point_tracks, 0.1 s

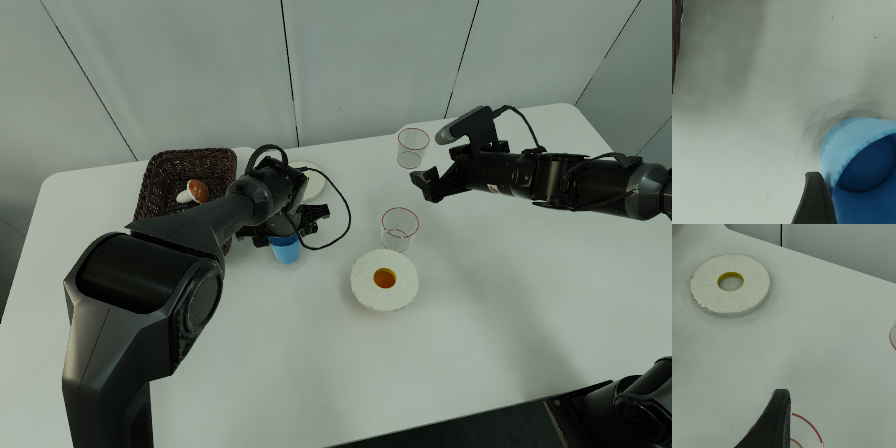R 170 -98 655, -44 -21 87, 82 -50 29, 83. L -98 21 739, -9 34 94, 95 -25 18, 62. Camera 711, 0 -56 -83
0: (493.2, 172.6, 0.551)
1: (413.6, 179.9, 0.640)
2: (458.7, 152.1, 0.670)
10: (282.0, 211.6, 0.626)
11: (305.2, 229.4, 0.746)
12: (263.1, 240.3, 0.731)

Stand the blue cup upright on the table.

0: (493.2, 172.6, 0.551)
1: (413.4, 180.1, 0.640)
2: (458.9, 152.0, 0.671)
10: (282.6, 213.2, 0.632)
11: (302.5, 231.0, 0.751)
12: (267.2, 240.2, 0.738)
